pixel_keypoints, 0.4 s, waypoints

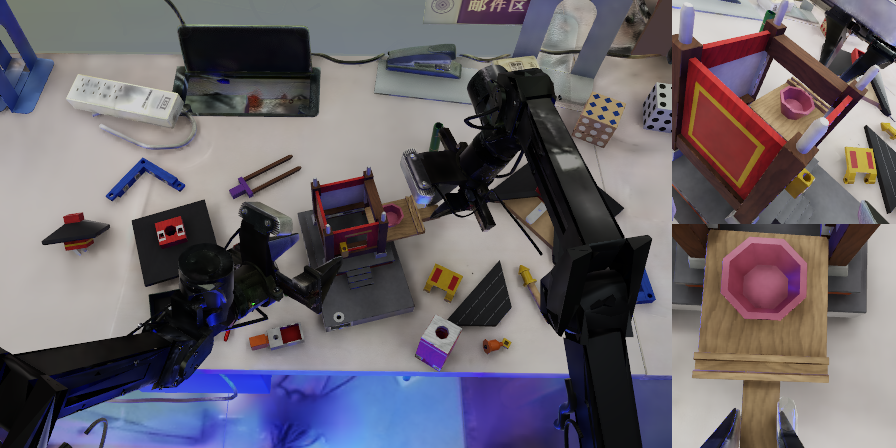R 146 -25 922, -45 54 71, -29 -84 46, 18. L -31 37 842, 71 -40 58, 71 34 -62, 88. Camera 862, -1 -48 -88

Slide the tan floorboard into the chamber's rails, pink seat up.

R645402498596485500591467493 L408601499506562500452519499
